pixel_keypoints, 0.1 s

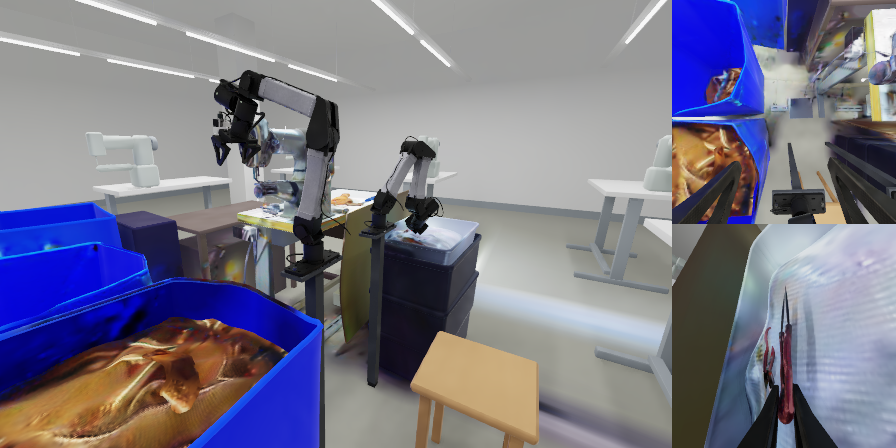R 401 29 1549, 5 36 93, 69 66 -29, 15. L -329 -203 951, -41 78 48, 55 -21 81, 92. Camera 369, 0 -97 -26

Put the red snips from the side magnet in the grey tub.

R581497499574507498577511501 L407353500
